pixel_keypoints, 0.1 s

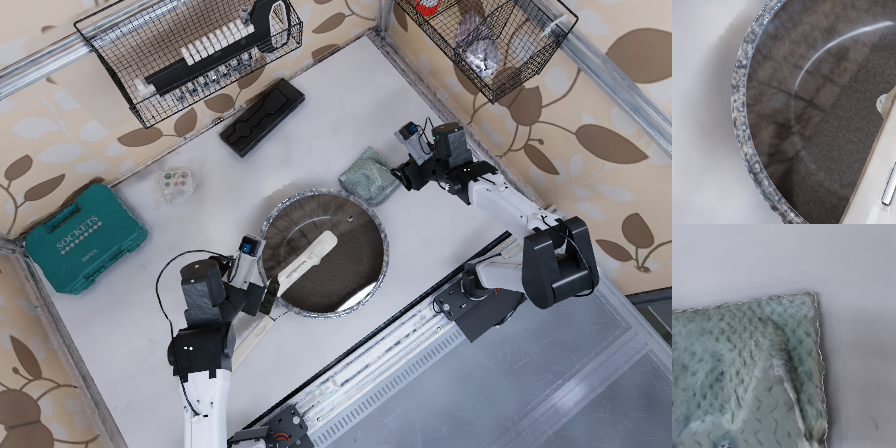R 166 -148 1031, -51 -21 84, 74 -61 29, 65. L -166 91 829, 20 -37 91, 92 38 -5, 95. Camera 1041, 0 -29 -96

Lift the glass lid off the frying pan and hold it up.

R605413487559429490581398493 L405602494460589488415540501
